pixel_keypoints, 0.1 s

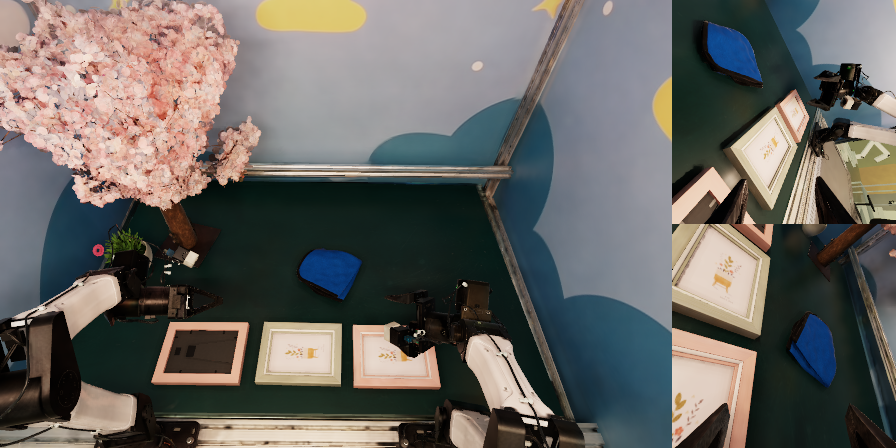R 123 208 810, -78 -1 62, 0 -100 -2, 84. L -263 167 793, 94 6 34, 34 -17 -93, 49. Camera 868, 0 -64 -77

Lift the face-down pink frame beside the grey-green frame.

R601656499546664503548597466 L314612508373636516372620508
